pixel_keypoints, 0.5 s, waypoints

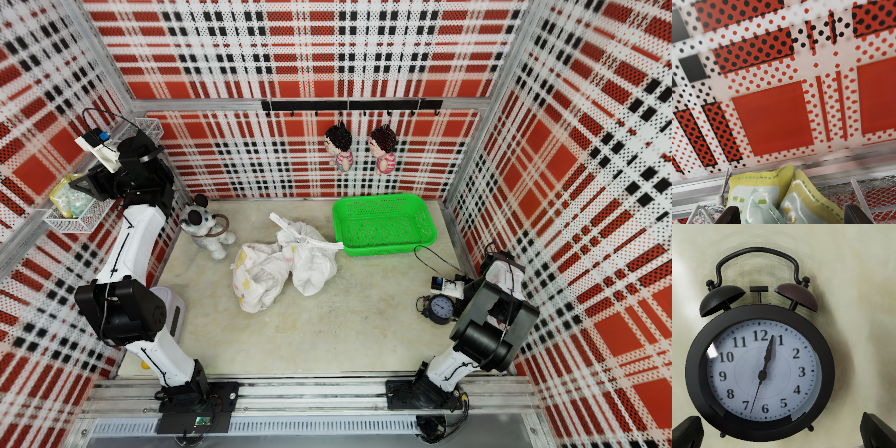R 368 250 861, -23 54 81, 32 -75 58, 92. L -596 -109 656, -100 1 -1, -1 -60 80, 64. Camera 887, 0 -64 -77

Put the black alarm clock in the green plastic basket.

R640601496613648491616599495 L303431500263421496240444505
